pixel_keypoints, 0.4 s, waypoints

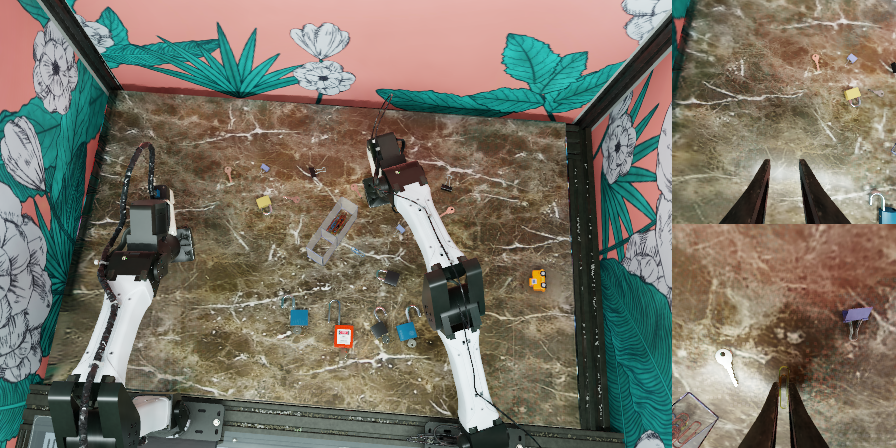R 106 -74 1294, -8 4 100, 97 -25 8, 9. L -321 26 1143, 0 -19 98, 100 -8 -2, 29. Camera 1226, 0 -30 -95

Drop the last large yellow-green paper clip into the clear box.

R556443465543446469552447468 L326540500357518500331521500
